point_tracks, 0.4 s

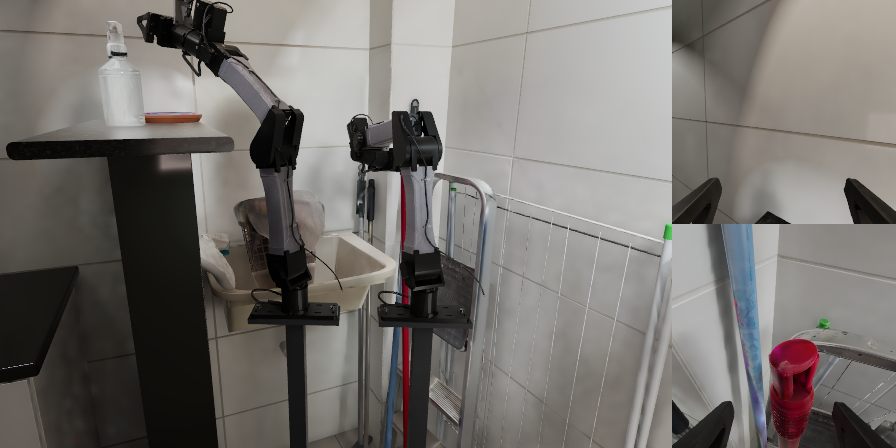R 201 -187 1394, 73 11 67, 67 9 -74, 71. L -444 -500 1106, -76 -50 42, 57 -21 79, 92. Camera 476, 0 -97 -26
0: (374.1, 157.0, 1.314)
1: (388.8, 164.9, 1.428)
2: (411.2, 164.8, 1.360)
10: (188.4, 39.8, 1.056)
11: (177.7, 27.5, 1.150)
12: (137.9, 20.7, 1.061)

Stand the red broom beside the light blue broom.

0: (362.6, 154.5, 1.281)
1: (378.6, 163.1, 1.395)
2: (401.1, 162.7, 1.327)
10: (188.4, 39.8, 1.056)
11: (177.7, 27.6, 1.150)
12: (137.8, 20.7, 1.061)
